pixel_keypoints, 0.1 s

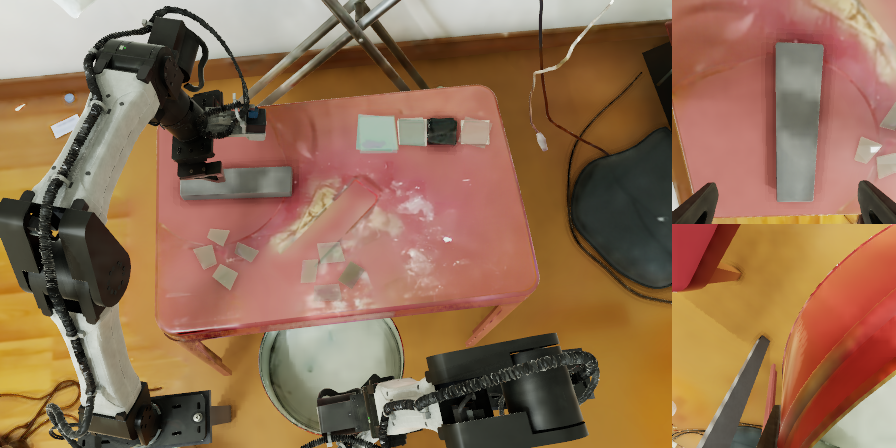R 86 337 891, 7 39 92, -72 -62 31, 4. L -195 -121 827, 24 29 93, 5 95 -31, 94. Camera 856, -1 -33 -94

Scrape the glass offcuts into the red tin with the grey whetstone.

R546771498545776503537766500 L347341496384444491388353496
